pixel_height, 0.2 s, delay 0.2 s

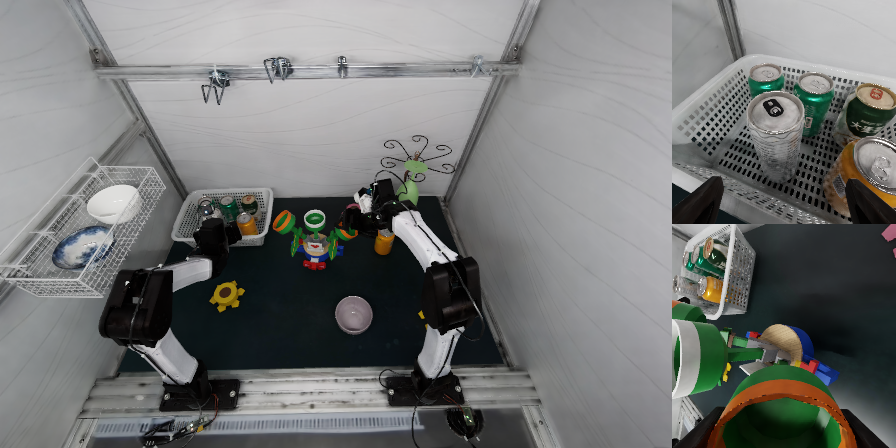R 35 679 563, -64 69 34, 77 62 18, 75. L -412 735 608, -37 37 85, 92 2 39, 87. Camera 882, 0 76 65, 100 0 0

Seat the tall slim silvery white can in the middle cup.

R347228203500500500460 L215226149502497501501
